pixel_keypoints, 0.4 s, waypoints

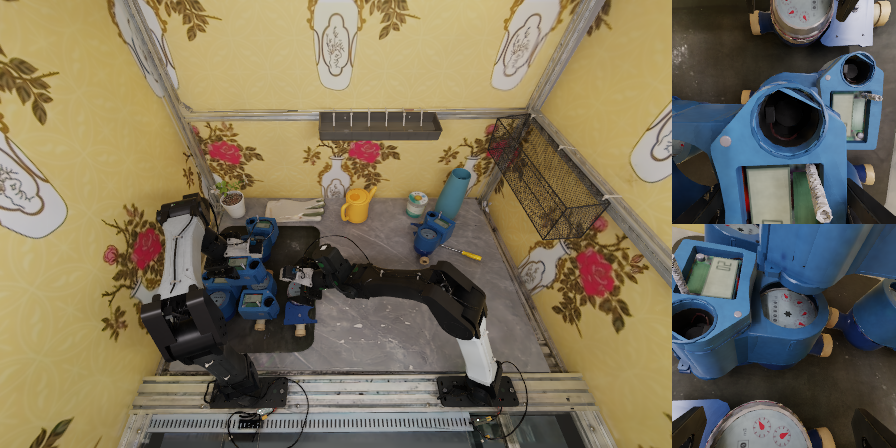R -130 181 851, -83 22 52, 2 -90 43, 87. L -276 113 781, 26 54 80, 3 83 -56, 68. Camera 883, -1 -65 -76

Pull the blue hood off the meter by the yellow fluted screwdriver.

R494589515464628516466573526 L376531498400578505404544492
